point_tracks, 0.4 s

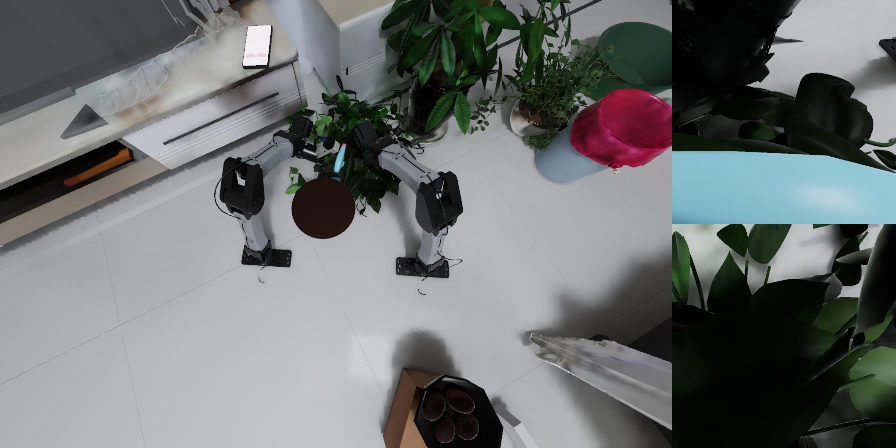R 164 -291 871, 27 -36 89, 67 74 9, 15. L 18 -222 814, 93 30 23, -23 94 -26, 91. Camera 882, -4 -26 -97
0: (373.6, 153.2, 0.764)
1: (374.1, 147.8, 0.870)
2: (379.9, 154.5, 0.873)
10: (310.1, 152.5, 0.786)
11: (337.3, 177.6, 0.799)
12: (344.1, 151.9, 0.828)

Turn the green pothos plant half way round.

0: (384.1, 150.1, 0.763)
1: (377.6, 147.0, 0.873)
2: (381.9, 149.5, 0.875)
10: (310.0, 152.5, 0.786)
11: (337.2, 177.7, 0.799)
12: (344.1, 151.8, 0.828)
